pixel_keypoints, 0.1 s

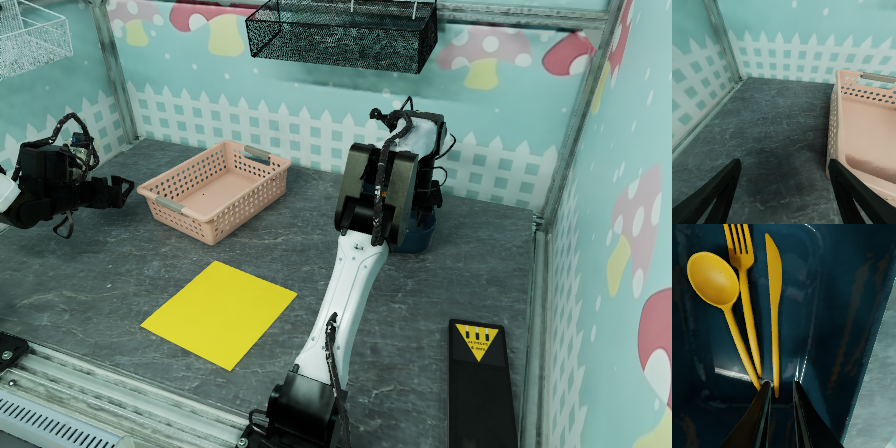R 158 -6 1036, 2 66 75, 100 -1 -2, 21. L -491 -88 1068, 21 -27 94, 98 11 -18, 91. Camera 656, 0 -81 -59

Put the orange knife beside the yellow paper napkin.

R578435500564498498580499499
